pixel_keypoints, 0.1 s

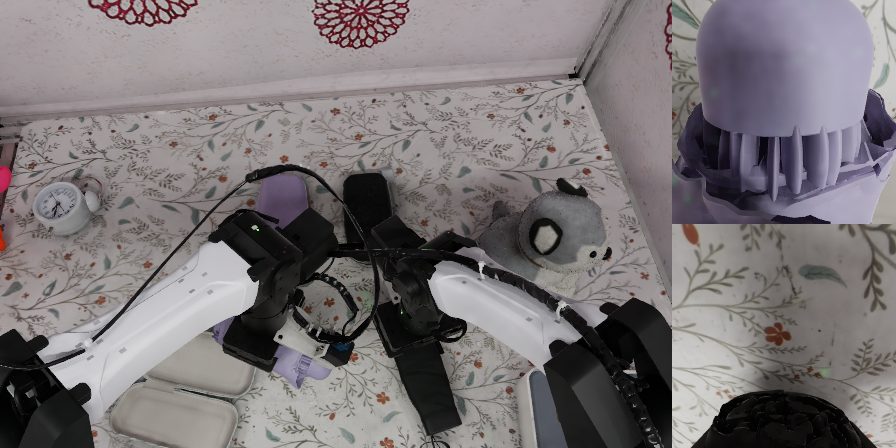R 111 167 813, 0 50 87, 94 -30 17, 63. L -95 161 750, -8 54 84, -37 76 -53, 60. Camera 833, -1 -48 -88

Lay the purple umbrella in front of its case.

R587624516557667522591661510 L439636483429710499454666475
